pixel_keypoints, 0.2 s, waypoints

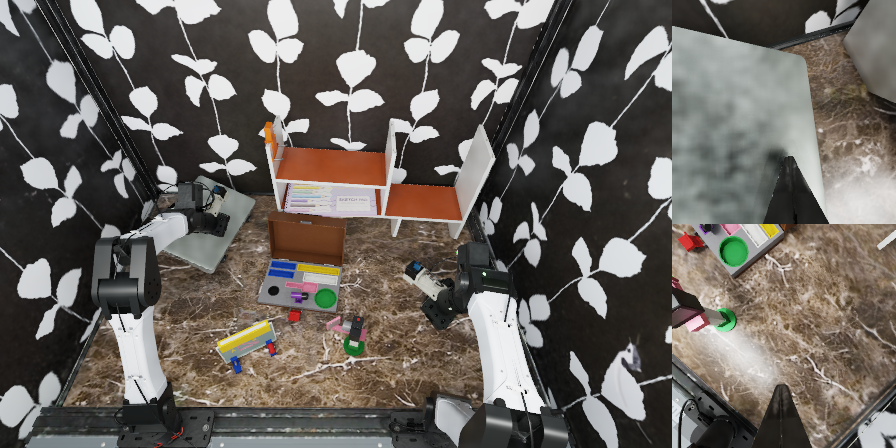R 210 201 790, -30 36 88, 71 -53 46, 0. L -356 -1 1066, 21 3 98, 94 26 -21, 0. Camera 882, 2 -65 -76

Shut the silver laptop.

R619614500585630500590622500 L368502515394506512387502514
